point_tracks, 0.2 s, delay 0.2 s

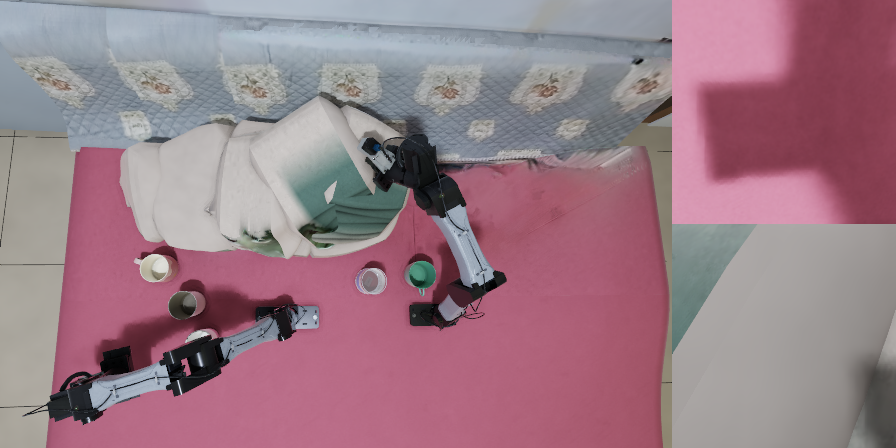R 76 -164 959, -70 -35 62, 51 -85 10, 0. L -582 405 1038, -17 7 98, -22 -98 3, 92. Camera 1220, 9 -15 -98
0: (402.6, 173.1, 0.884)
1: (363.4, 164.2, 0.958)
2: (367.2, 157.8, 0.960)
10: (111.5, 382.6, 0.920)
11: (126.1, 348.0, 1.040)
12: (133.9, 387.2, 1.036)

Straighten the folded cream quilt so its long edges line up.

0: (419.6, 185.5, 0.885)
1: (376.7, 178.2, 0.954)
2: (380.2, 171.8, 0.958)
10: (111.4, 382.6, 0.920)
11: (125.9, 347.9, 1.040)
12: (133.8, 387.2, 1.036)
